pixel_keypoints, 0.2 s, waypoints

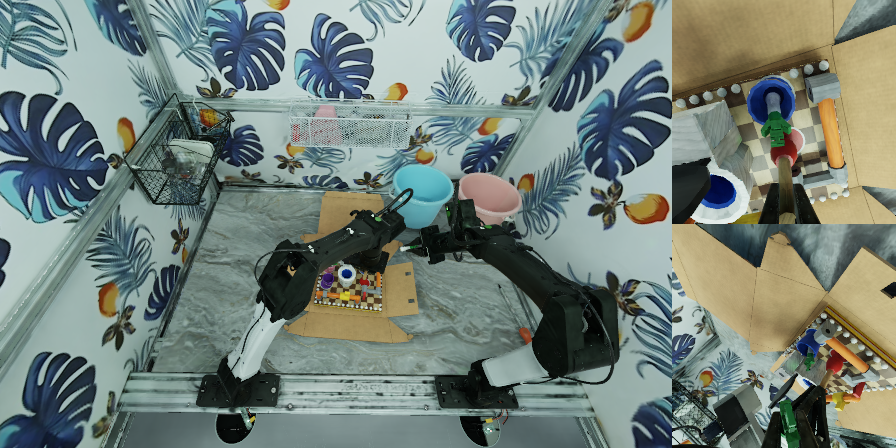R 220 70 835, -60 17 78, 19 98 -6, 10. L 95 140 865, 1 54 84, 94 29 -20, 10. Camera 854, 3 -64 -76

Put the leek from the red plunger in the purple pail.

R610528500572529500574540500 L534544510534571510528568508
